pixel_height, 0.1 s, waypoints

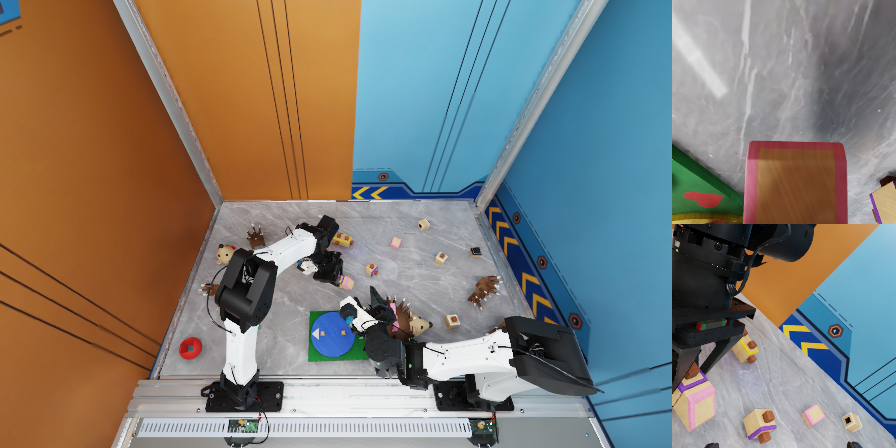R 73 692 331, -20 9 98, 72 -66 21, 56. L 2 813 447, 39 92 -7, 32 -7 95, 31. Camera 884, 0 76 65, 100 1 0

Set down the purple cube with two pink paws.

R366295195499501501499 L336286032494493509469
